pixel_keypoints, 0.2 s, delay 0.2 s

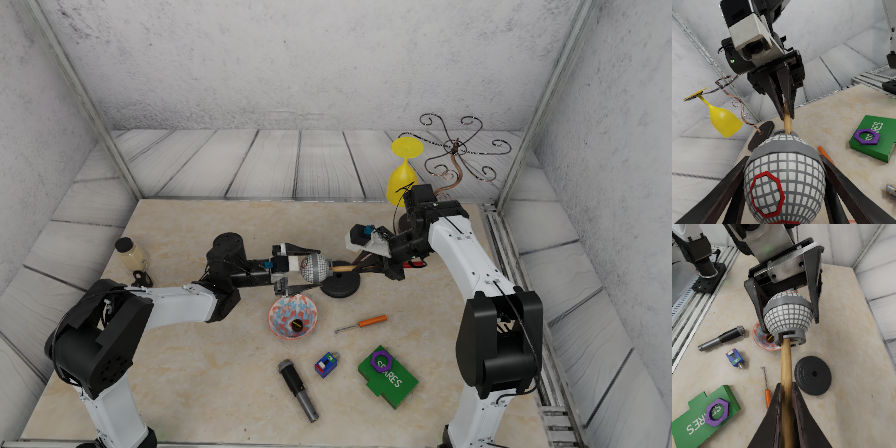R 48 91 823, -79 39 48, -6 -82 57, 11. L -44 96 829, 99 -6 12, 9 97 -24, 64. Camera 895, -1 -66 -75

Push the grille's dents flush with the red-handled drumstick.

R572533497524569502523557494 L420579487478595500474545497
